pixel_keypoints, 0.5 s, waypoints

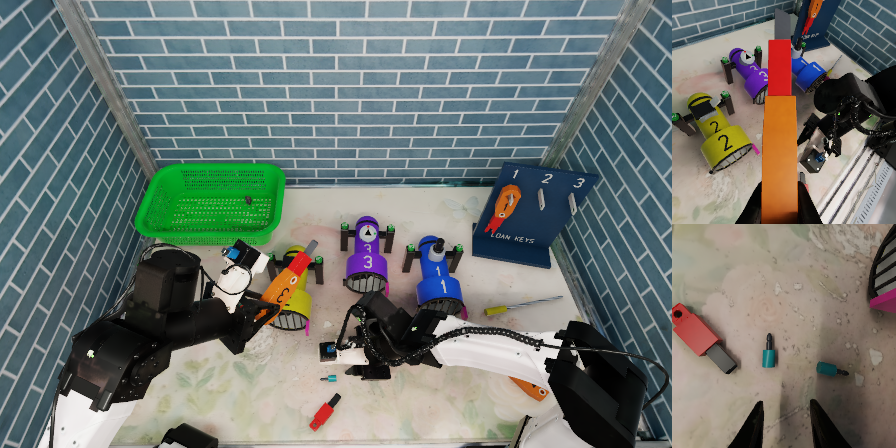R 28 290 823, -52 49 70, -11 -85 52, 34. L -108 131 628, 64 -2 77, 71 39 -58, 18. Camera 886, 0 -63 -78

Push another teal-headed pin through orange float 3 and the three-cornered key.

R540688510510742497508698508 L360650501429629518421619500
